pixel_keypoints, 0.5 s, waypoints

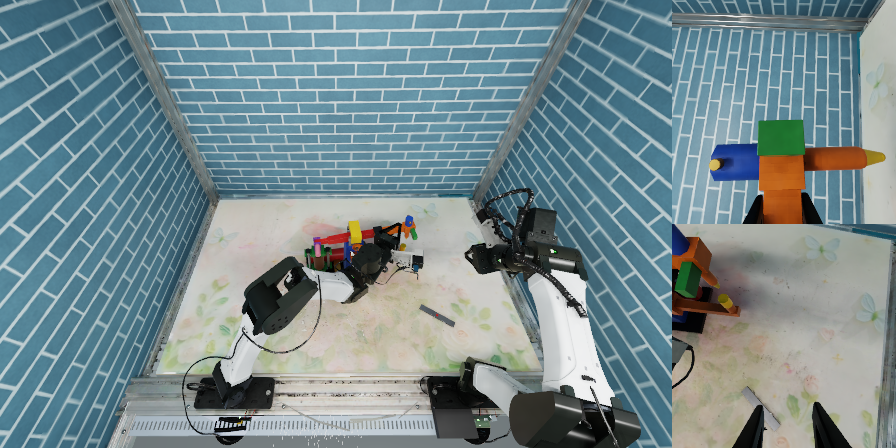R 360 79 716, -14 5 99, 97 -18 14, 30. L 187 16 829, 57 -68 46, 11 62 78, 23. Camera 861, -1 -64 -77

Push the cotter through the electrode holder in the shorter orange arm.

R672550500629548501644542499 L540551499561513486562507508
